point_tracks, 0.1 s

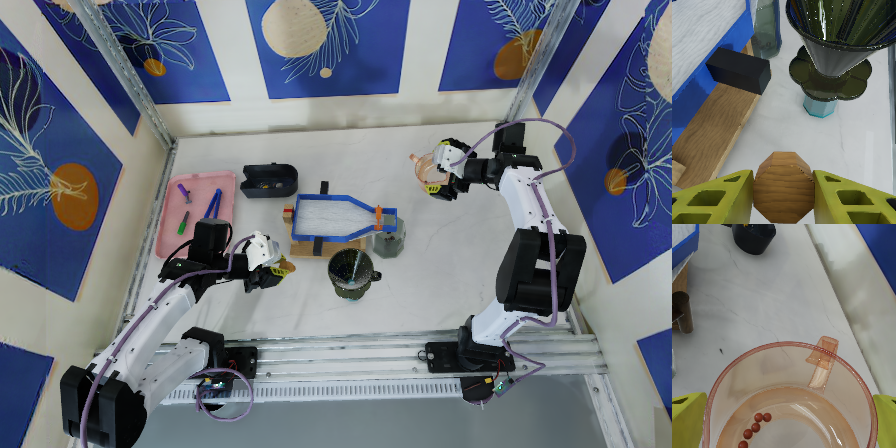R 239 -134 904, -70 -13 70, 23 -97 4, 83. L -123 100 859, 83 6 55, 27 82 -51, 28. Camera 935, -5 -52 -86
0: (480.5, 171.0, 0.820)
1: (428.5, 189.7, 0.902)
2: (437.5, 149.5, 0.906)
10: (232.8, 266.7, 0.793)
11: (285.5, 275.7, 0.847)
12: (281.4, 257.9, 0.871)

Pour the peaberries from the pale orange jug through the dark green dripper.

0: (471.9, 178.4, 0.731)
1: (425.9, 207.5, 0.825)
2: (419.7, 168.2, 0.822)
10: (232.8, 266.7, 0.793)
11: (285.0, 273.5, 0.849)
12: (281.9, 259.9, 0.868)
